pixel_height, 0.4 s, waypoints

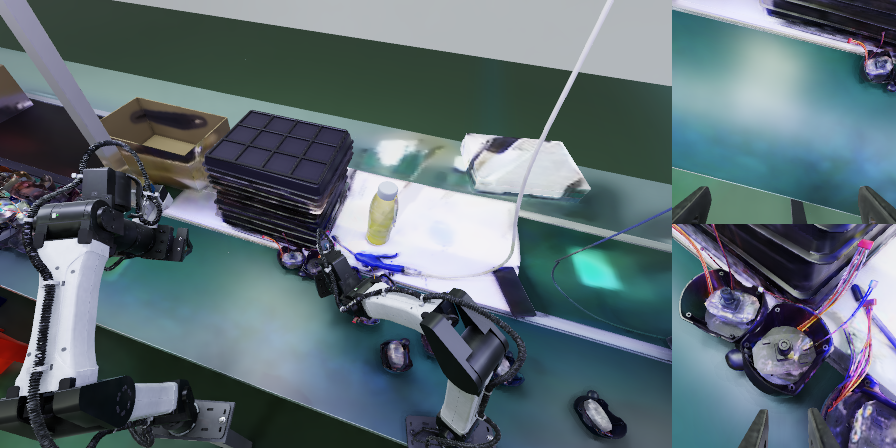R -6 771 471, -30 65 70, 92 -1 40, 25. L -353 552 396, 4 88 47, 100 0 -7, 94. Camera 844, 2 76 65, 100 -3 0

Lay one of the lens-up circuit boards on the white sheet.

R306259087521495510499
